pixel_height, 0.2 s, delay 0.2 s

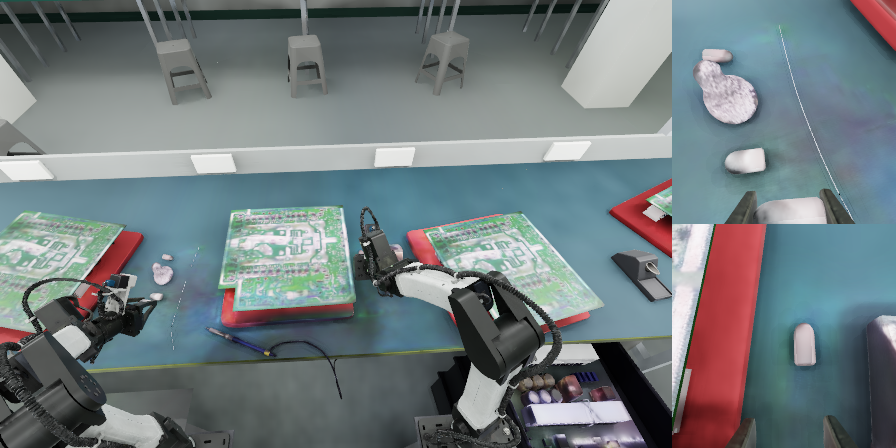R 84 771 494, -19 74 64, 98 10 17, 36. L -497 758 360, 23 57 79, 97 -4 -25, 34. Camera 830, 0 77 64, 100 0 0

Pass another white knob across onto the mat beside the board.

R366260061505501498499 L145306045501495505466
